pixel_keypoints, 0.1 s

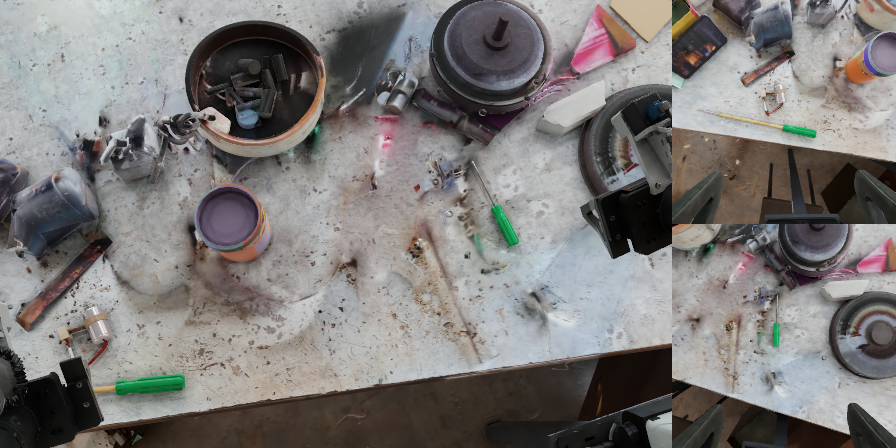R 318 -31 767, -21 -16 96, 91 -40 13, 86. L -304 162 704, -14 -19 97, 96 -27 9, 94. Camera 1041, 0 -27 -96

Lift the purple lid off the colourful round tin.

R819479515709478513787424511
